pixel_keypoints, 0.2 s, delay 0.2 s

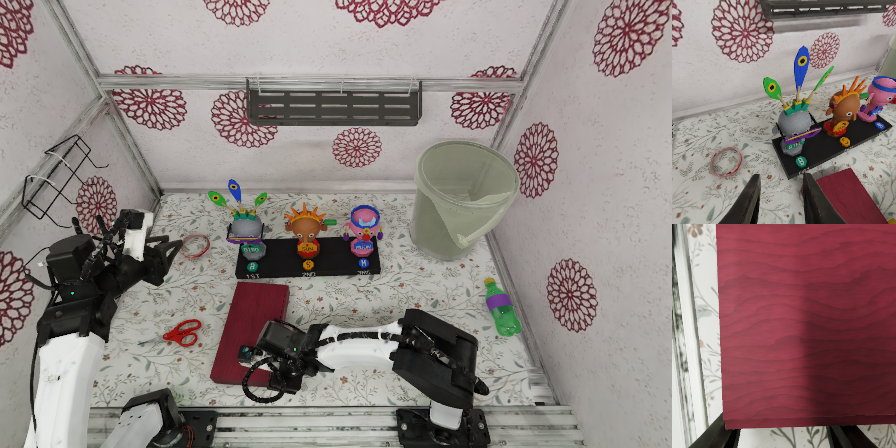R -138 357 815, -43 54 72, 10 -76 64, 59. L -352 41 719, 36 -45 82, 92 29 -24, 30. Camera 887, 1 -64 -77

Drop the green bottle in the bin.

R474694454455740462460693459 L286577500346535499325522501
